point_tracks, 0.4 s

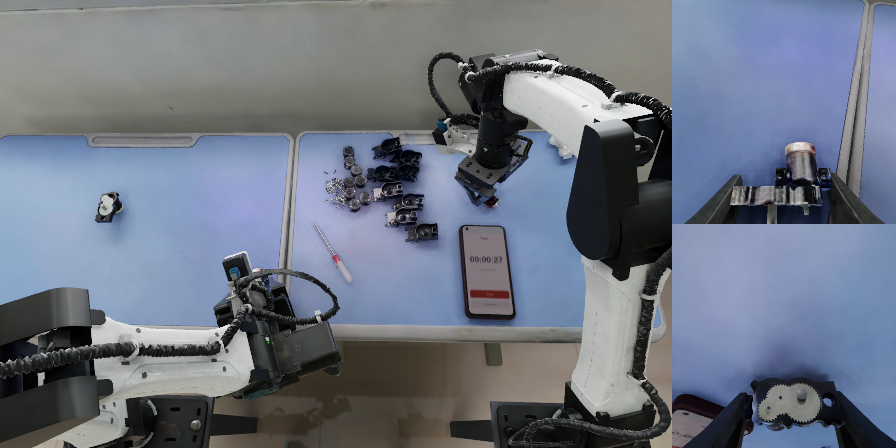R 267 -62 779, 17 53 83, 71 -65 27, 60. L -134 107 715, -23 -45 86, 95 -30 10, 61. Camera 711, -4 -41 -91
0: (496.3, 141.8, 0.680)
1: (473.2, 203.2, 0.768)
2: (501.2, 174.4, 0.791)
10: (259.6, 340.9, 0.612)
11: (277.4, 282.6, 0.719)
12: (229.1, 298.3, 0.712)

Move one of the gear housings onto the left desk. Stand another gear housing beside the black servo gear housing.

0: (502.9, 131.5, 0.652)
1: (478.8, 193.3, 0.744)
2: (504.4, 168.0, 0.762)
10: (254.2, 337.2, 0.588)
11: (269.0, 280.4, 0.696)
12: (225.7, 294.9, 0.688)
